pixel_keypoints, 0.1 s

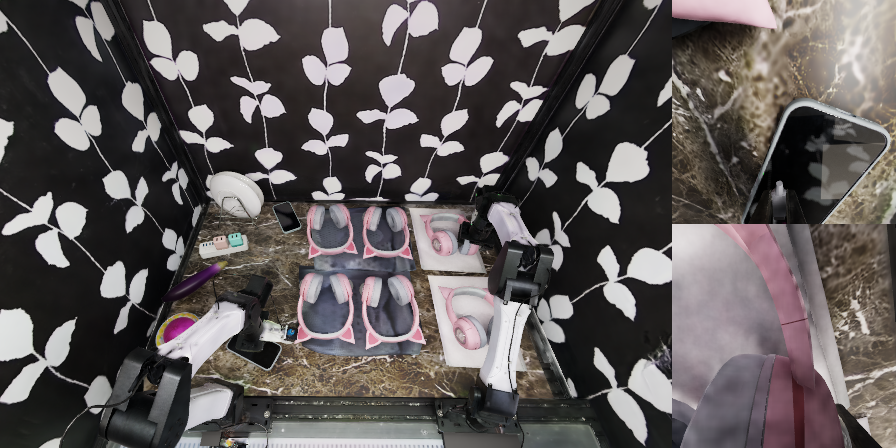R 461 74 1026, 9 53 84, 94 23 -24, 58. L -217 323 843, -3 59 80, -9 80 -59, 10. Camera 897, 2 -64 -77

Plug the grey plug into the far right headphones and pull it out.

R645505500628530495640535505 L415657495423685494425675488
